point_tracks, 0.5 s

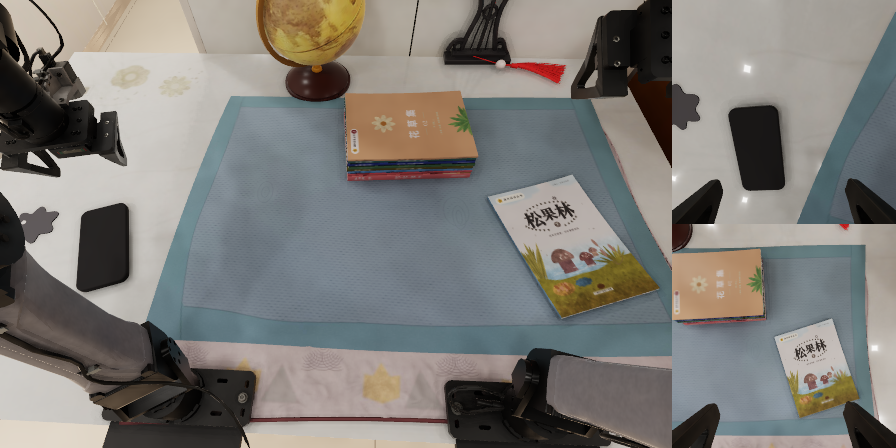R 292 -137 359, 4 4 100, 100 2 -4, 92. L -368 -91 536, -4 38 93, 98 -18 11, 92. Camera 545, -3 -51 -86
0: (772.0, 8.3, 0.239)
1: (572.7, 85.0, 0.361)
2: (689.1, 85.6, 0.357)
10: (26.2, 107.9, 0.425)
11: (126.9, 156.6, 0.542)
12: (47.1, 168.7, 0.530)

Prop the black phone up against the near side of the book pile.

10: (31.9, 149.8, 0.478)
11: (121.2, 193.8, 0.590)
12: (46.5, 208.7, 0.573)
